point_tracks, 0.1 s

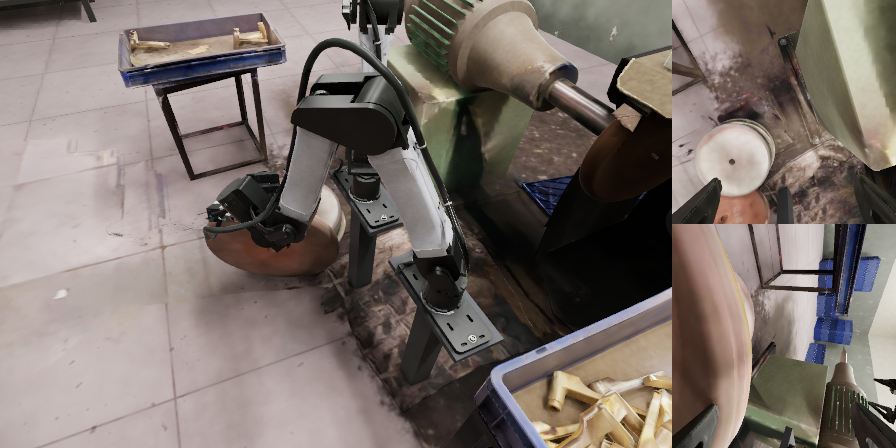R -154 -63 852, -18 -42 89, -5 -90 -44, 92. L 85 -522 1020, 1 40 92, 100 4 -3, 92. Camera 952, 0 -69 -73
0: (267.0, 217.5, 0.745)
1: (268.9, 218.1, 0.876)
2: (262.6, 170.8, 0.827)
10: (371.4, -18.7, 0.910)
11: (389.5, 26.1, 1.018)
12: (347.0, 25.2, 1.022)

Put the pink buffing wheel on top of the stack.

0: (273.2, 223.6, 0.785)
1: (277.8, 224.9, 0.917)
2: (266.5, 180.4, 0.870)
10: (371.4, -18.8, 0.909)
11: (389.5, 26.1, 1.018)
12: (347.0, 25.1, 1.021)
